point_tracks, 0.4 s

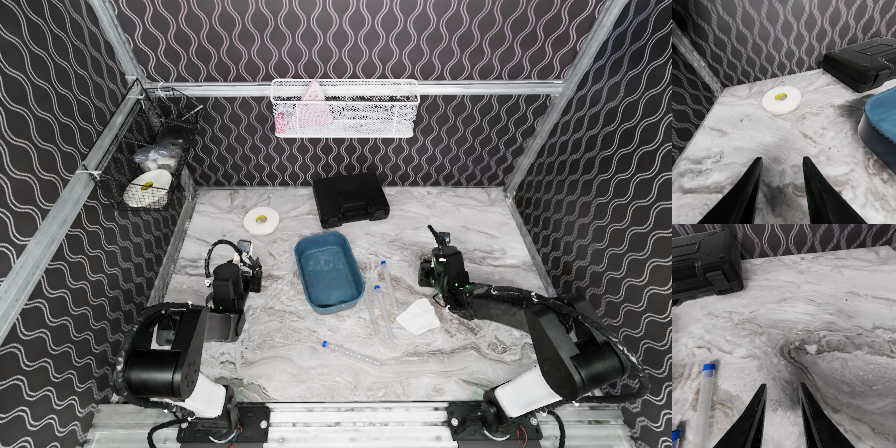R 268 118 956, -1 -21 98, 100 6 2, 33. L -243 103 936, 0 -50 87, 99 15 8, 43. Camera 886, 0 -62 -78
0: (443.8, 281.0, 0.839)
1: (420.9, 264.7, 0.955)
2: (439.4, 265.8, 0.957)
10: (237.9, 289.7, 0.832)
11: (260.2, 262.4, 0.938)
12: (237.6, 259.3, 0.933)

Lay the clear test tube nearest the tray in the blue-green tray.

0: (420.6, 277.8, 0.835)
1: (399.9, 268.9, 0.955)
2: (418.2, 268.7, 0.956)
10: (231.7, 286.8, 0.821)
11: (255.9, 257.2, 0.922)
12: (233.3, 251.9, 0.914)
